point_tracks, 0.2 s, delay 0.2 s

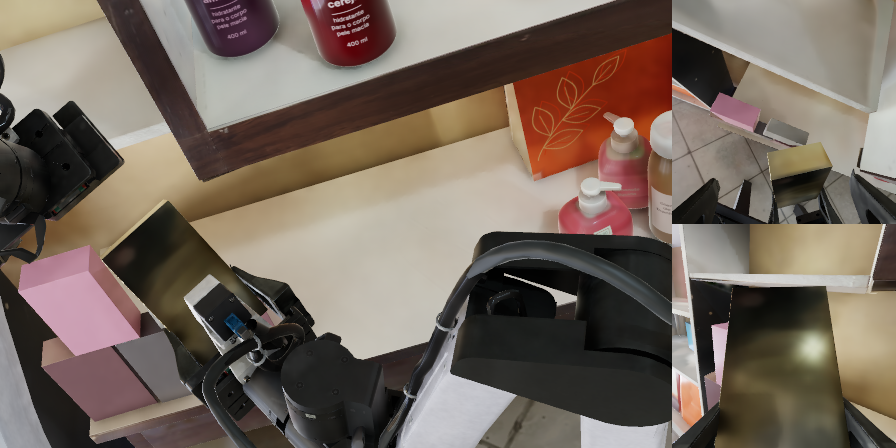R -115 76 833, -65 -56 51, 72 -67 19, 76. L -228 -23 749, 5 5 100, 76 -65 0, 91. Camera 850, -27 -63 -73
0: (292.2, 394.7, 0.772)
1: (168.9, 344.8, 0.824)
2: (247.7, 272.4, 0.843)
10: (-6.6, 182.5, 0.630)
11: (106.5, 151.5, 0.749)
12: (3.5, 240.7, 0.750)

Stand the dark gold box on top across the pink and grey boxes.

0: (201.3, 347.5, 0.759)
1: (110.6, 265.7, 0.815)
2: (158.4, 225.9, 0.814)
10: (-6.6, 182.4, 0.630)
11: (106.9, 151.4, 0.749)
12: (3.1, 241.1, 0.750)
